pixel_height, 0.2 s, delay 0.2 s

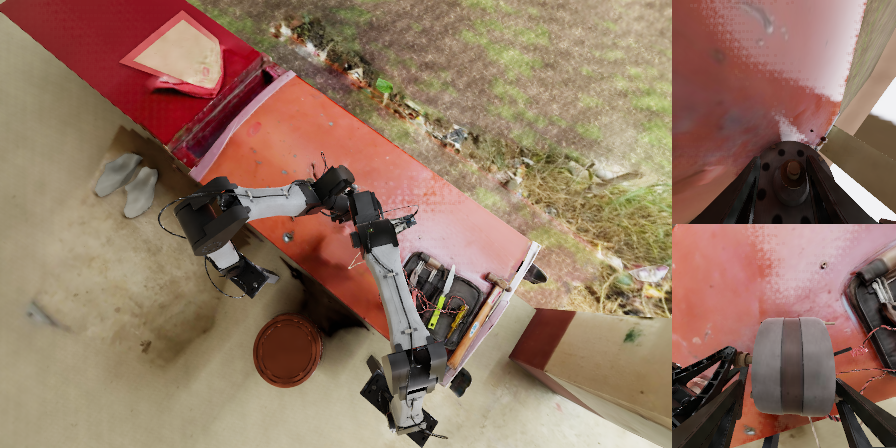R 112 790 167, 22 95 23, 38 13 -92, 92. L 82 840 248, 70 72 -5, 70 -67 26, 48. Camera 894, 0 97 24, 100 0 0

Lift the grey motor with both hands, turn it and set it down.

R375237096497500500500 L365211056502501498487
